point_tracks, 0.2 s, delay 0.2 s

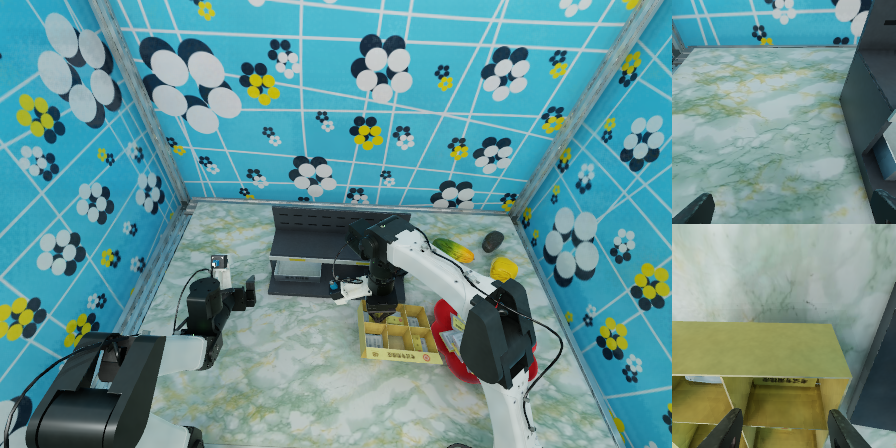R 98 204 766, 0 76 65, -2 -65 76, 51. L -265 142 825, 0 -41 91, 100 2 1, 93. Camera 797, 3 -67 -74
0: (381.6, 276.4, 0.688)
1: (378.7, 321.9, 0.739)
2: (375.1, 296.6, 0.793)
10: (218.0, 309.2, 0.716)
11: (255.4, 279.3, 0.826)
12: (211.7, 278.6, 0.825)

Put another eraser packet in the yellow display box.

0: (445.6, 273.6, 0.680)
1: (441.3, 327.6, 0.707)
2: (423.9, 300.5, 0.776)
10: (218.0, 309.1, 0.716)
11: (255.5, 279.2, 0.826)
12: (211.8, 278.5, 0.825)
